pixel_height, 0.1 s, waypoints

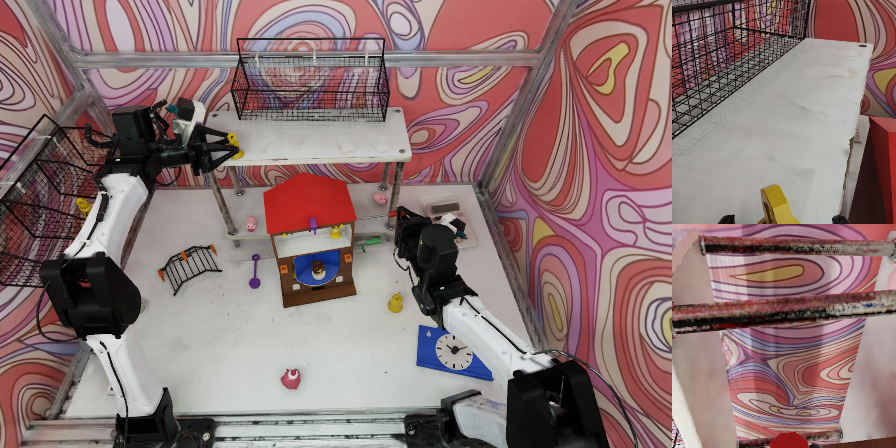R 145 611 524, -20 13 97, 3 99 -13, 14. L -237 492 624, 91 12 40, 40 1 -92, 39. Camera 873, 0 78 63, 100 1 0

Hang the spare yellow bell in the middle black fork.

R401214263500499501497 L231145378499502499499
